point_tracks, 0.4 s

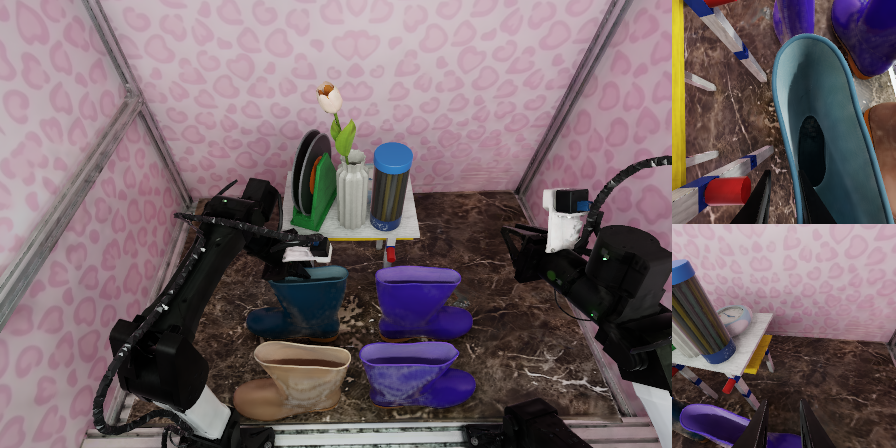R 301 13 599, -27 -50 82, 96 -11 25, 24. L -66 100 762, 58 49 66, -12 84 -52, 21. Camera 892, -2 -64 -77
0: (571.9, 276.2, 0.501)
1: (503.1, 233.4, 0.594)
2: (524.8, 230.5, 0.605)
10: (266.1, 245.7, 0.683)
11: (303.9, 279.6, 0.751)
12: (307.1, 262.0, 0.773)

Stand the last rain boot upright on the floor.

0: (526.8, 241.4, 0.572)
1: (464.8, 199.2, 0.635)
2: (478.9, 205.4, 0.671)
10: (251.6, 240.8, 0.654)
11: (297.9, 275.5, 0.712)
12: (301.0, 257.1, 0.735)
